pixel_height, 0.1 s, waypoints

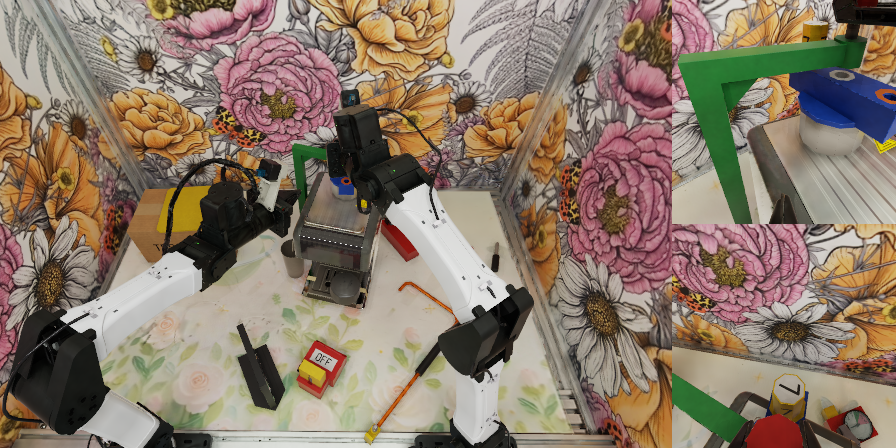R 20 482 599, -14 43 89, 99 -1 16, 26. L -89 568 548, 62 18 76, 78 0 -63, 0. Camera 883, 0 77 64, 100 1 0

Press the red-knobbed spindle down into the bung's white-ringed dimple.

R348145406502499501491 L295195316500500500500
